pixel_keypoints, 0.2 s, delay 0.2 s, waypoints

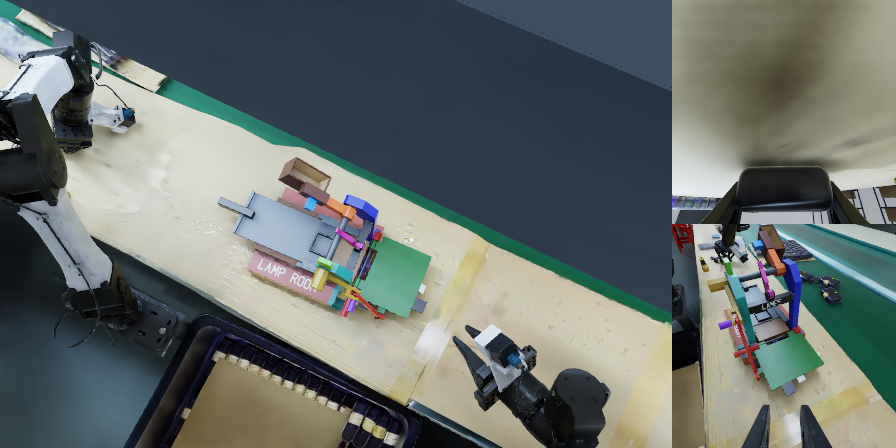R 194 171 834, -58 -57 58, 78 -61 17, 23. L -539 -176 1122, -47 35 81, 24 93 -26, 60. Camera 1053, 0 -27 -96

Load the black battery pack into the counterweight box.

R691760499617684499640654499 L241299467237362474235336465
